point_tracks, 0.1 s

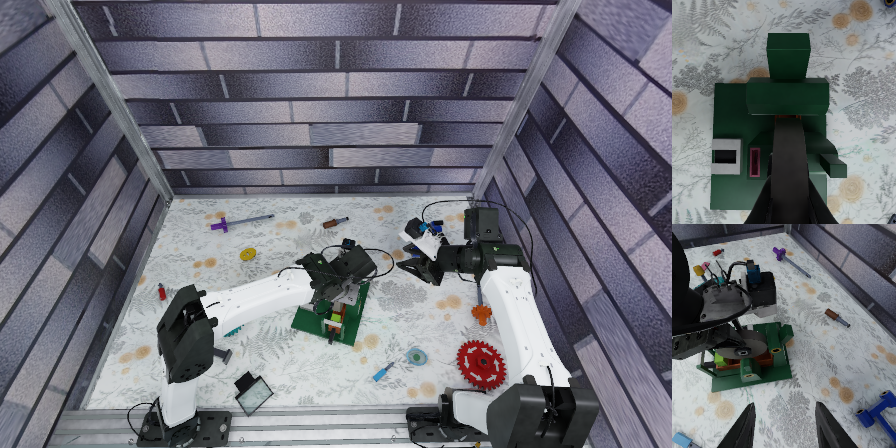R 163 78 756, -71 5 71, 45 -74 50, 45. L 14 163 845, 12 19 97, 96 23 -17, 20. Camera 903, 0 -63 -78
0: (456.0, 259.0, 0.671)
1: (401.2, 268.7, 0.739)
2: (410.9, 246.6, 0.772)
10: (335.5, 286.4, 0.728)
11: (348.7, 288.7, 0.842)
12: (333.9, 284.7, 0.849)

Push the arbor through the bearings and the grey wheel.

0: (456.1, 259.0, 0.671)
1: (401.3, 268.7, 0.740)
2: (410.9, 246.7, 0.772)
10: (335.8, 286.7, 0.731)
11: (345.3, 288.2, 0.846)
12: (337.8, 286.2, 0.850)
